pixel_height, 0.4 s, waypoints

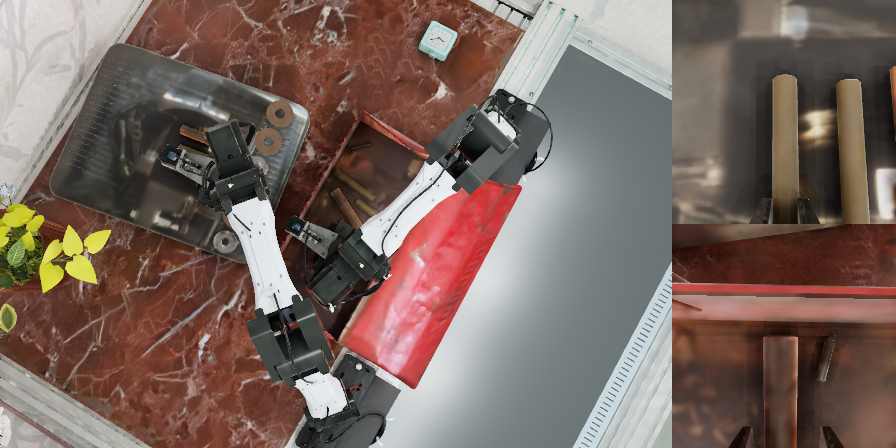R -26 1260 100, -37 90 22, 48 -2 88, 37. L -243 1179 217, -53 83 19, 36 2 93, 14. Camera 1292, 0 99 11, 100 0 0

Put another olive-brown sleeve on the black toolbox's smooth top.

R323247022499500501500 L208179106500500500486
